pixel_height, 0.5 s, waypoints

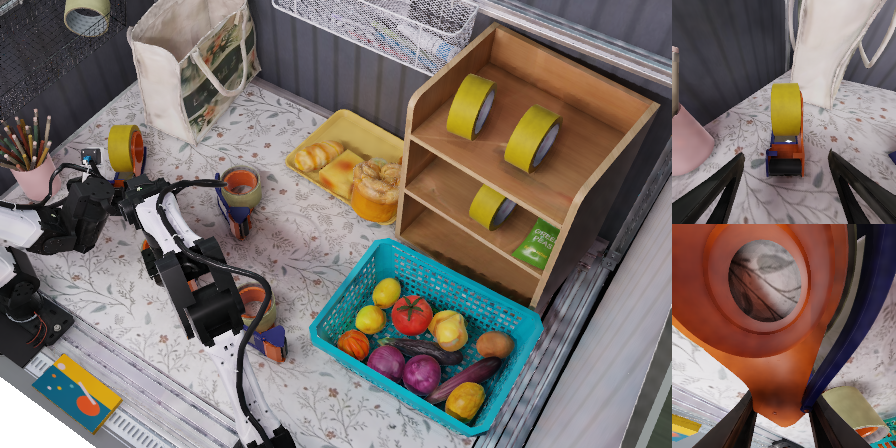R -304 1200 737, 7 100 -1, 91 -5 40, 47. L -468 1153 951, 3 31 95, 100 -1 -3, 84. Camera 1248, 0 81 59, 100 1 0

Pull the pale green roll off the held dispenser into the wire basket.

R197260102503488525455 L115179118507522509506
